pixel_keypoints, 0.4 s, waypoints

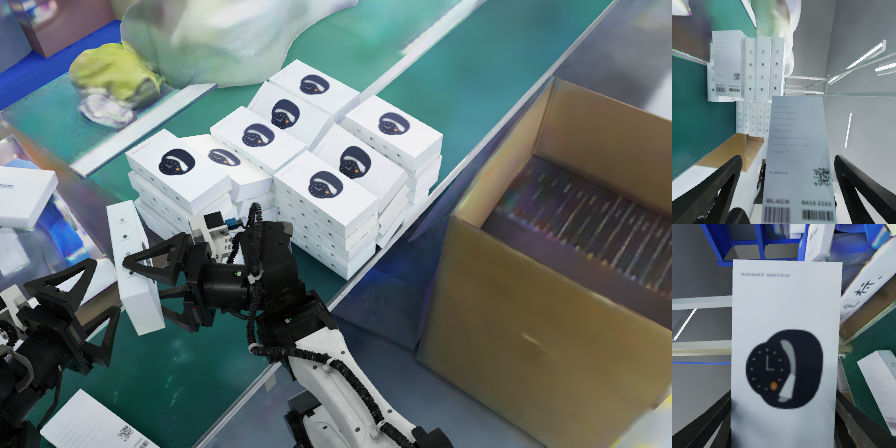R -246 73 780, -100 -5 7, 2 65 76, 79. L -303 87 787, 40 -67 62, -4 -69 -72, 94. Camera 912, -1 -63 -78

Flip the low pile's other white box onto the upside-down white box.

R400593497297554499315612491 L197713487250556482276630485
